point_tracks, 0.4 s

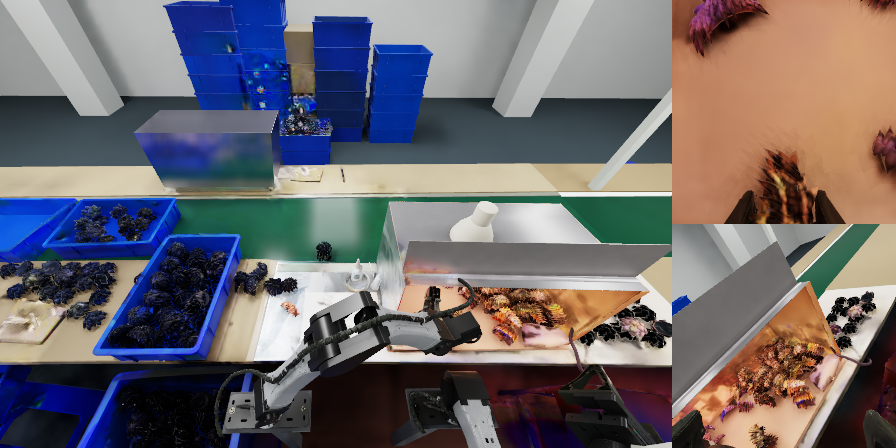R 406 253 369, 67 -38 64, 60 79 -15, 93. L 262 296 783, 14 11 98, 97 19 -15, 37. Camera 805, 1 -71 -71
0: (624.1, 488.1, 0.293)
1: (590.9, 366.7, 0.378)
2: (650.9, 437.3, 0.361)
10: (431.4, 333.7, 0.665)
11: (431.9, 324.0, 0.778)
12: (412.8, 319.3, 0.787)

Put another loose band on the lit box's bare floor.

0: (624.1, 488.1, 0.293)
1: (590.8, 366.7, 0.378)
2: (651.0, 437.4, 0.361)
10: (429.9, 335.6, 0.671)
11: (427.1, 324.8, 0.787)
12: (415.3, 321.9, 0.792)
